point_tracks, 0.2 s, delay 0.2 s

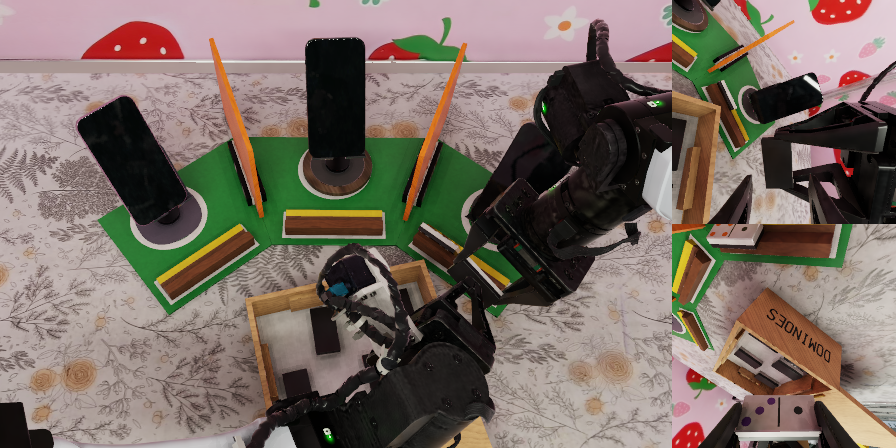R 147 50 681, -47 49 73, 68 74 -5, 53. L 112 73 651, 42 -55 72, 55 -47 -69, 41. Camera 759, 0 -53 -85
0: (573.3, 213.9, 0.593)
1: (459.7, 247.0, 0.683)
2: (510.6, 301.9, 0.679)
10: (411.7, 393.8, 0.565)
11: (477.3, 287.6, 0.630)
12: (434.1, 313.3, 0.672)

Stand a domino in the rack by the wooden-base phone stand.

0: (545.9, 211.9, 0.611)
1: (469.7, 236.7, 0.724)
2: (514.7, 277.7, 0.716)
10: (364.7, 393.7, 0.550)
11: (433.3, 319.5, 0.642)
12: (383.1, 347.8, 0.671)
